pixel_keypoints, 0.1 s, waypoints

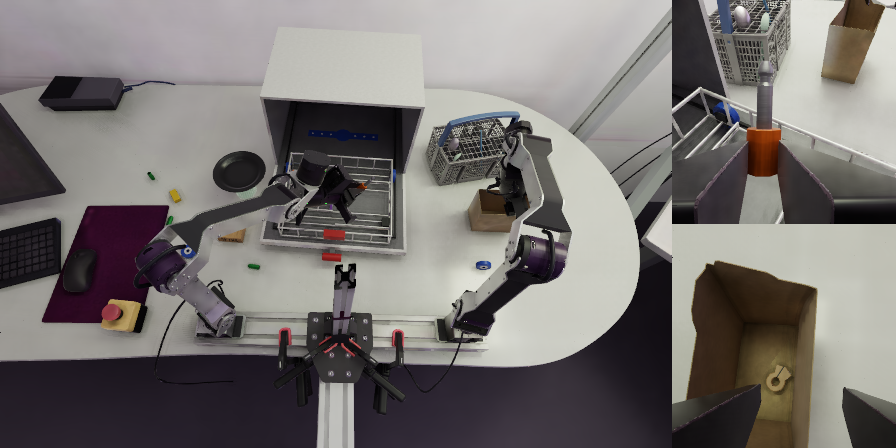R 446 -45 896, 35 45 82, 2 88 -48, 44. L 58 -88 870, 72 -14 68, 46 84 -31, 17. Camera 920, 1 -48 -88

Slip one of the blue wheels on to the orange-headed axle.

R677455476666468486679504484 L488453500525452503521443497
